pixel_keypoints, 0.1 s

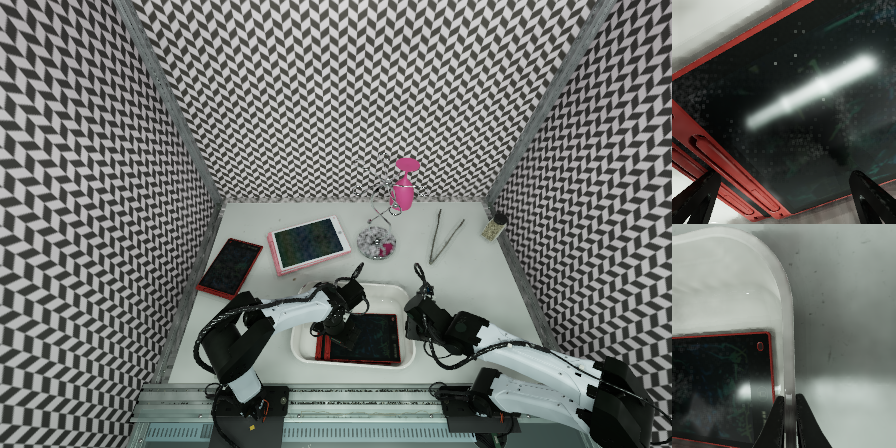R 223 295 834, -15 23 96, 98 19 11, 8. L 3 341 860, 9 68 73, 87 30 -38, 91. Camera 910, -1 -63 -78

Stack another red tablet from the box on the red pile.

R594664499571661495577661495 L502639501524678498489652505
